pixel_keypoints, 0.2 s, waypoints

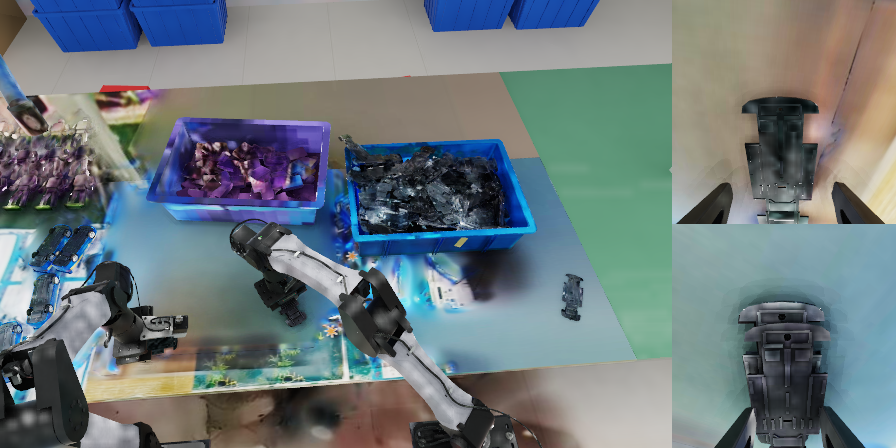R -119 182 973, 5 59 81, 83 -47 30, 45. L -428 271 923, 0 55 83, 20 82 -54, 71. Camera 932, -1 -56 -83

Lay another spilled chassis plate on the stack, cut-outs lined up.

R440576500438620502458602500 L292653509313708509314654506
